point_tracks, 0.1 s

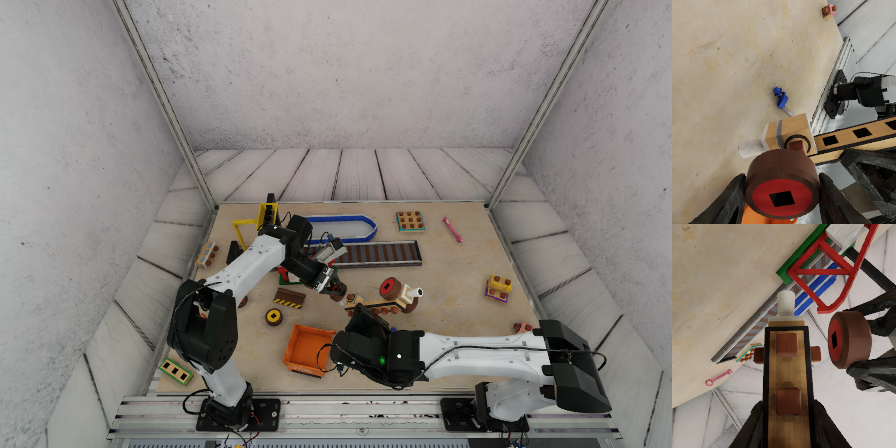R 68 216 738, -11 -33 94, -75 -59 -30, 31. L 2 175 781, 75 58 33, 42 -2 -91, 51. Camera 880, -1 -66 -75
0: (374.4, 344.7, 0.625)
1: (370.3, 315.4, 0.745)
2: (355.6, 305.2, 0.730)
10: (301.4, 265.9, 0.742)
11: (342.8, 292.5, 0.749)
12: (331.5, 287.5, 0.814)

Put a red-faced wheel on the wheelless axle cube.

0: (375.4, 346.1, 0.632)
1: (369.9, 310.7, 0.745)
2: (364.0, 307.0, 0.739)
10: (304.5, 263.8, 0.739)
11: (343.8, 288.4, 0.759)
12: (339.3, 286.4, 0.788)
